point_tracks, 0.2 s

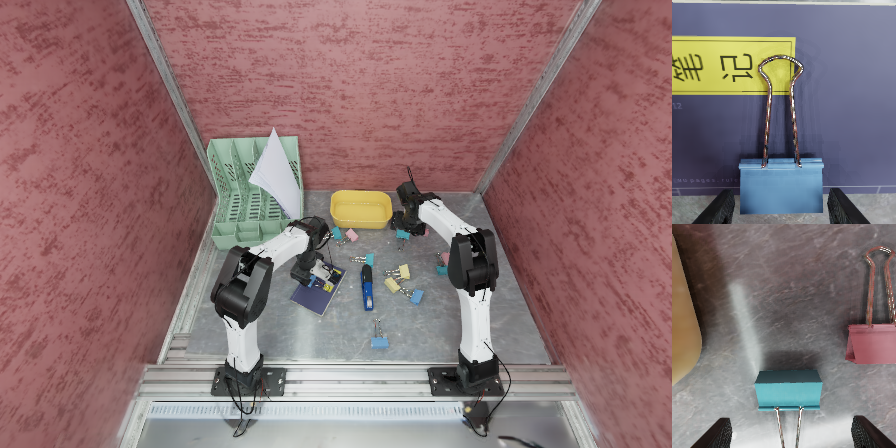R 264 19 1035, 7 33 94, 97 19 -14, 73. L -92 177 927, -2 62 78, -45 69 -56, 58. Camera 886, 1 -61 -79
0: (411.4, 218.0, 0.922)
1: (393.3, 226.6, 1.042)
2: (417.9, 231.4, 1.028)
10: (306.5, 257.6, 0.833)
11: (302.9, 285.7, 0.905)
12: (314.5, 267.2, 0.949)

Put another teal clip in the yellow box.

0: (411.4, 217.8, 0.920)
1: (393.3, 226.3, 1.040)
2: (418.0, 231.1, 1.027)
10: (305.9, 254.7, 0.819)
11: (302.6, 283.1, 0.892)
12: (314.2, 264.6, 0.935)
